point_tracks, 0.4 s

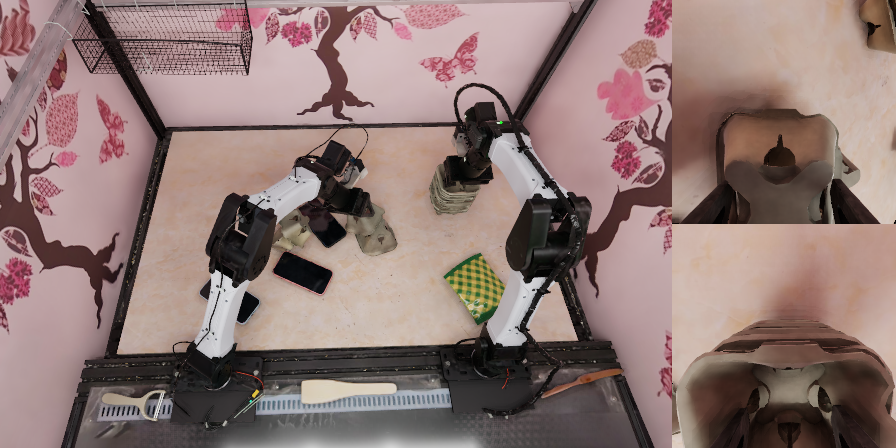R 317 -111 966, -3 27 96, 100 -6 5, 53. L 63 -35 1002, 58 35 74, 75 14 -65, 64. Camera 917, 0 -49 -87
0: (475.8, 161.3, 0.851)
1: (443.9, 182.0, 0.964)
2: (471.5, 180.6, 0.968)
10: (333.6, 192.8, 0.913)
11: (372.0, 213.1, 0.975)
12: (347.6, 209.4, 1.029)

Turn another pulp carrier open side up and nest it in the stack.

0: (475.8, 161.4, 0.851)
1: (445.8, 182.1, 0.965)
2: (469.5, 180.9, 0.967)
10: (333.6, 192.9, 0.913)
11: (371.4, 213.0, 0.976)
12: (348.1, 209.5, 1.028)
